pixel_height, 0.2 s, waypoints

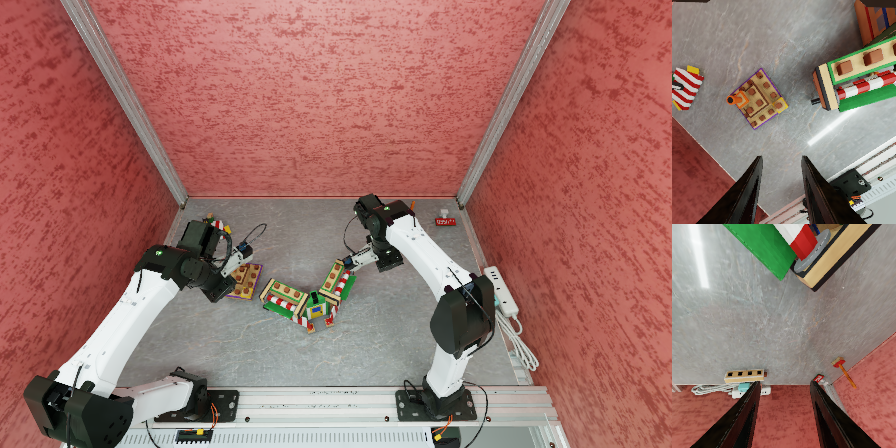R 150 723 460, 19 96 20, -31 -13 94, 51. L -278 701 369, 9 94 32, 71 17 -68, 41. Camera 893, 1 77 63, 100 -1 0

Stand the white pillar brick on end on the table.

R396259163501524513503 L226284192500500500499
